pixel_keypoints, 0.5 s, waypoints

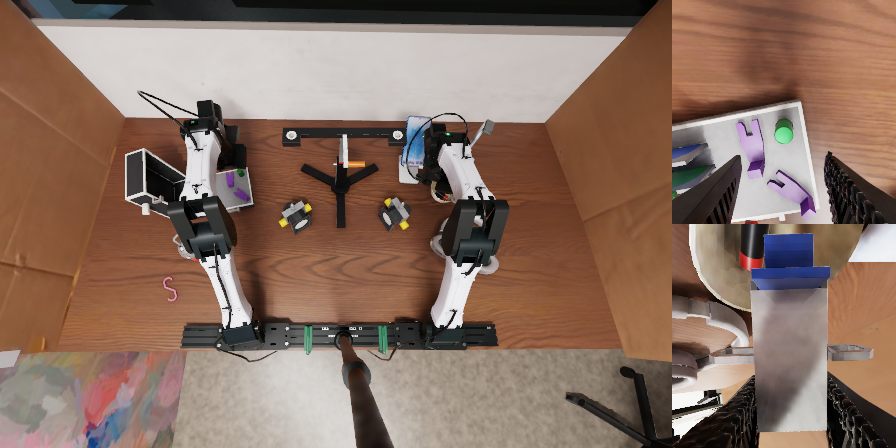R 386 -115 885, 67 29 68, 36 -93 4, 36. L -318 -186 910, -3 12 99, 100 -1 3, 54. Camera 902, 2 -33 -94

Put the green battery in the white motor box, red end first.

R609420501624450502626440500 L391401550417419544391419544
